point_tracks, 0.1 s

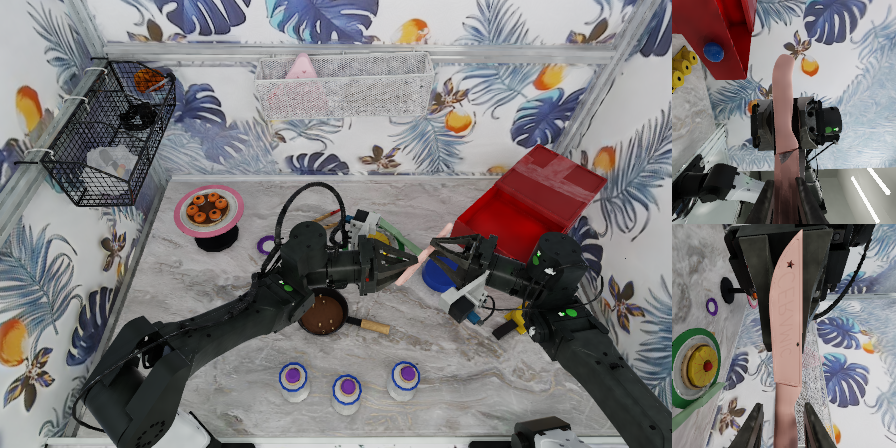R 177 45 702, -87 -33 35, -5 -67 -74, 30. L 127 68 682, 100 -6 3, -1 -60 -80, 18. Camera 874, 1 -62 -78
0: (506.3, 275.2, 0.660)
1: (434.6, 257.9, 0.721)
2: (438.6, 240.4, 0.684)
10: (340.1, 267.6, 0.678)
11: (411.6, 257.5, 0.667)
12: (408.5, 269.2, 0.697)

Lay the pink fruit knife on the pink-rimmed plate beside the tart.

0: (519.7, 280.3, 0.652)
1: (446.0, 262.7, 0.713)
2: (450.6, 245.0, 0.676)
10: (340.1, 267.6, 0.678)
11: (410.8, 260.4, 0.674)
12: (409.2, 266.5, 0.690)
